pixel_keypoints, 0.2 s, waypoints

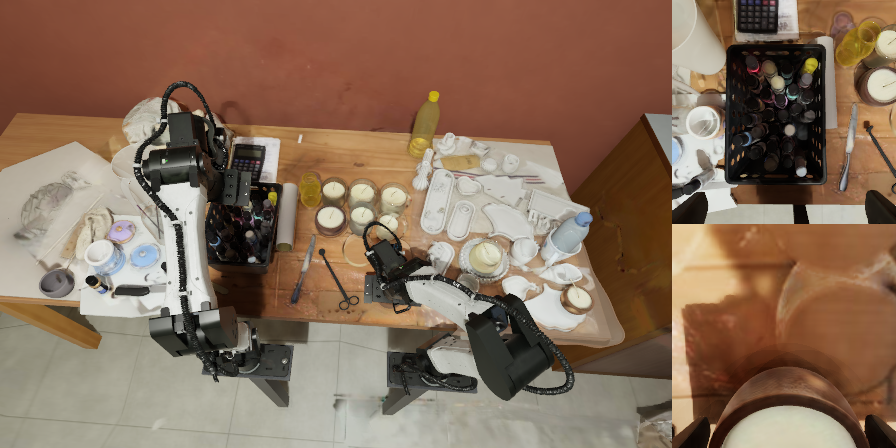R 141 182 996, 2 29 96, 100 6 -3, 93. L -237 -68 808, 2 7 100, 100 6 -2, 94. Camera 968, 1 -52 -85

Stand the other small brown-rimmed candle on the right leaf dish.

R561598501536607502577610498 L369437500417454500362450500
